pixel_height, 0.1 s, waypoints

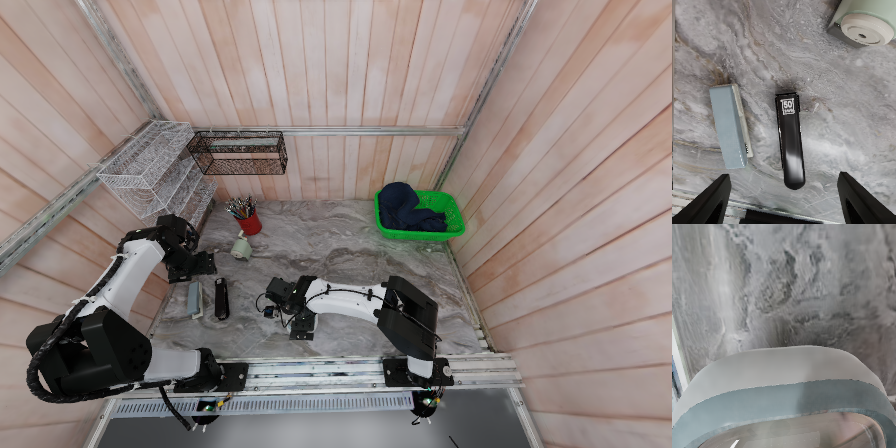R -104 737 192, -14 99 2, -1 -2 100, 99. L -439 652 306, -3 99 13, 96 0 28, 75. Camera 799, 0 78 62, 100 0 0

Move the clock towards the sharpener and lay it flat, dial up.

R308305061499497501459 L202274147500501500500
